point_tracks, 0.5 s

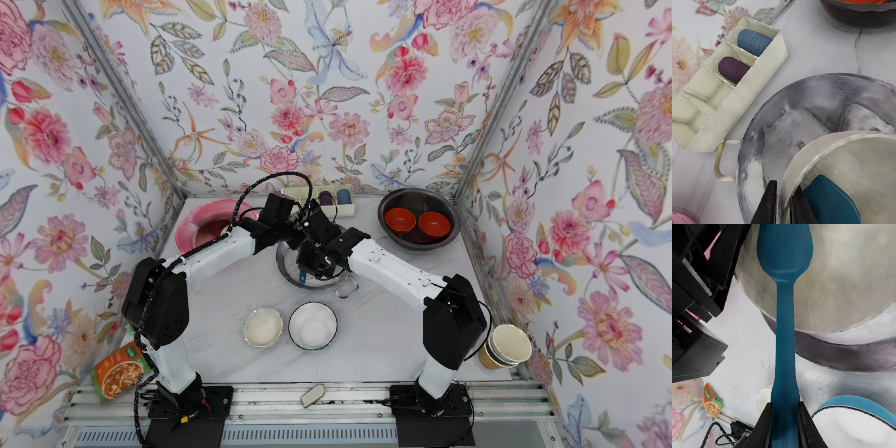R -86 118 808, -48 31 82, 83 47 31, 19. L -97 15 903, 40 -2 92, 63 73 -26, 10. Camera 872, 0 -64 -77
0: (324.7, 256.7, 0.710)
1: (299.3, 263.2, 0.802)
2: (311.3, 269.1, 0.814)
10: (283.1, 230.2, 0.793)
11: (307.8, 232.3, 0.899)
12: (302.1, 225.2, 0.907)

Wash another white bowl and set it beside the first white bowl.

0: (332.2, 261.3, 0.697)
1: (315.7, 272.9, 0.798)
2: (322.1, 276.0, 0.801)
10: (283.4, 229.9, 0.793)
11: (307.4, 230.6, 0.900)
12: (303.5, 225.8, 0.905)
